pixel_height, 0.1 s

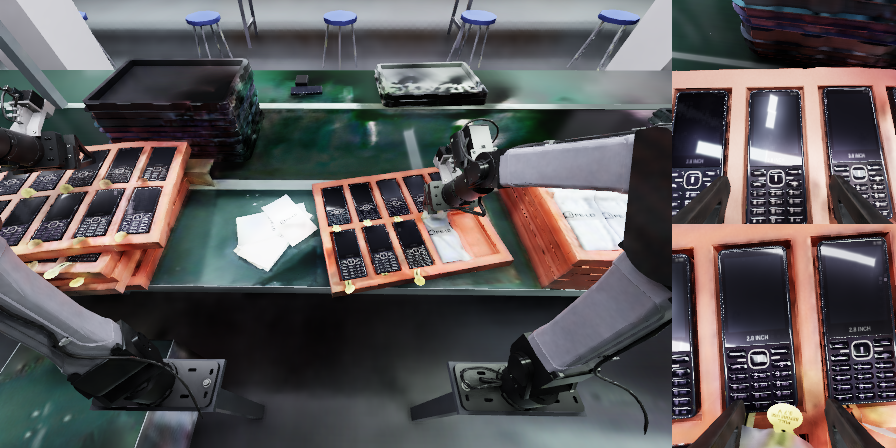R 251 512 457, -5 88 48, 100 0 10, 59. L -577 384 474, -7 77 64, 99 -1 12, 75. Camera 557, 0 79 61, 100 1 0

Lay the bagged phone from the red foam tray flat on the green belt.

R438204044500501500499 L070159175501501500499
